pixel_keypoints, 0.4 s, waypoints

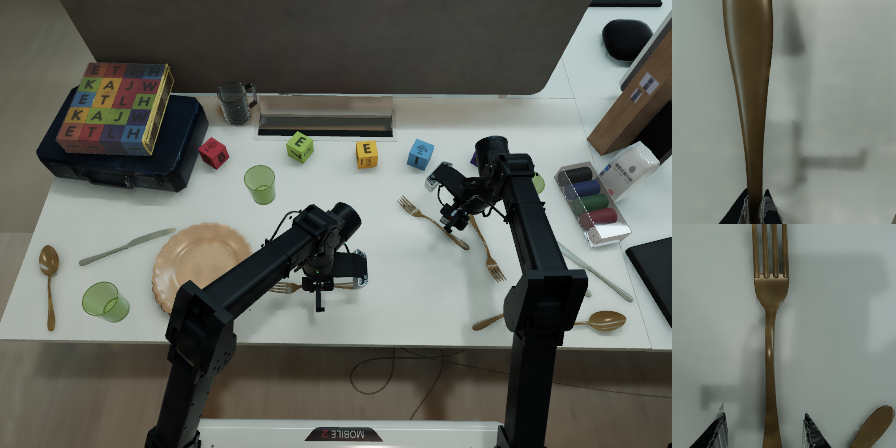R 254 -21 1012, -30 30 91, 64 -64 42, 35. L -40 126 955, -4 49 87, 3 87 -49, 6. Camera 958, -1 -47 -88

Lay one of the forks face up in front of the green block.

R644459500605500499620474501 L458552501459586509466577502
